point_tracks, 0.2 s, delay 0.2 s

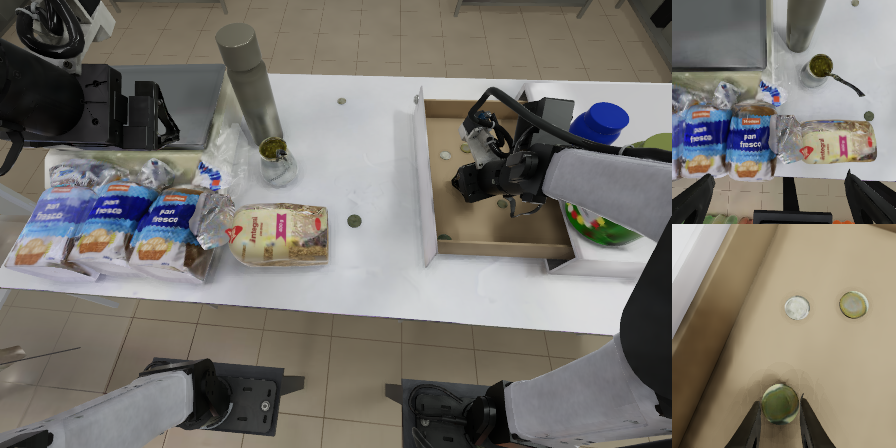R 254 -88 610, -15 -11 98, 95 -29 11, 26. L -232 -103 342, 6 -3 100, 100 3 -6, 92. Camera 566, -3 -44 -90
0: (504.6, 177.8, 0.492)
1: (452.5, 183.1, 0.608)
2: (473.1, 176.9, 0.613)
10: (7.6, 87.1, 0.222)
11: (177.4, 132.8, 0.338)
12: (82.0, 131.1, 0.345)

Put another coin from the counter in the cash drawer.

0: (502.9, 186.2, 0.498)
1: (448.2, 192.2, 0.612)
2: (472.6, 184.5, 0.620)
10: (7.3, 86.9, 0.222)
11: (177.3, 132.6, 0.338)
12: (81.8, 130.9, 0.345)
